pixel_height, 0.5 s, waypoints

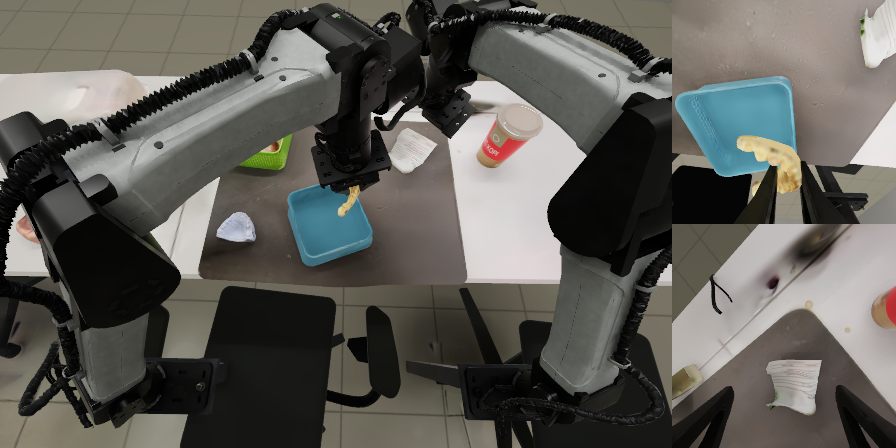R 188 444 438, 15 91 38, 75 14 -65, 93. L 31 415 249, 11 99 3, 96 -12 24, 20. Camera 546, 1 92 40, 100 -1 0

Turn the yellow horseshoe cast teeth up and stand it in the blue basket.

R432121090489500486501 L340194112494495513495
